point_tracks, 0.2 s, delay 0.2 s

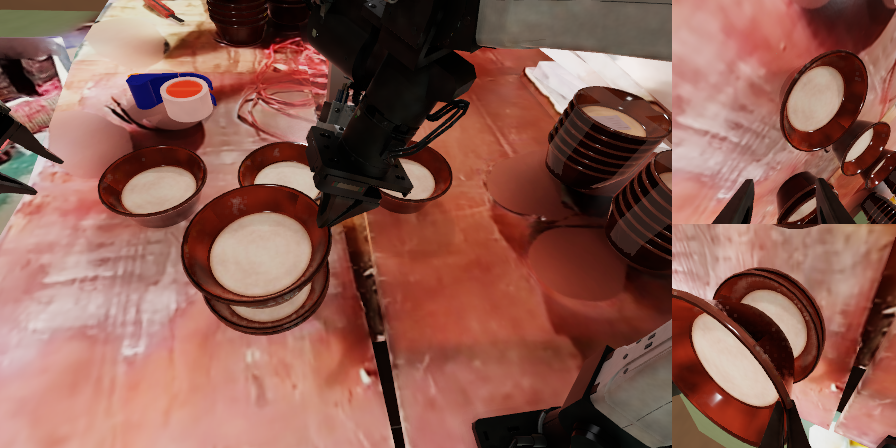R -12 -7 392, -44 66 61, 87 14 47, 2. L -362 -63 421, 23 31 92, 57 -81 13, 43. Camera 465, 7 -63 -78
0: (380.3, 129.9, 0.319)
1: (316.8, 216.0, 0.387)
2: (334.4, 219.0, 0.398)
10: (-99.6, 110.9, 0.310)
11: (55.4, 151.3, 0.425)
12: (19.7, 192.6, 0.417)

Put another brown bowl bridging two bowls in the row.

0: (382.7, 126.5, 0.314)
1: (316.4, 212.5, 0.383)
2: (332.1, 215.4, 0.392)
10: (-99.7, 110.9, 0.310)
11: (55.4, 151.2, 0.425)
12: (19.5, 192.7, 0.416)
